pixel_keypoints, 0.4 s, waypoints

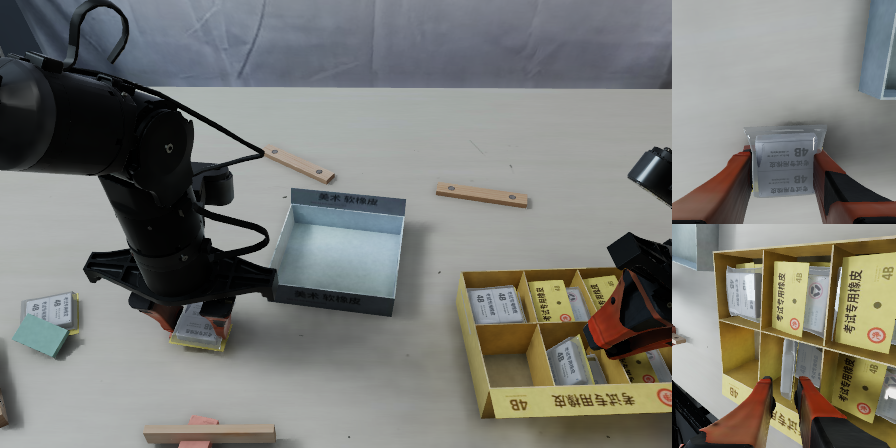R 223 90 477, -57 60 56, 82 39 42, 18. L -129 90 553, 3 66 75, 99 9 -12, 40. Camera 476, -1 -71 -71

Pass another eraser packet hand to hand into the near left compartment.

R901506460783630470809651467 L333518500374643504354639496
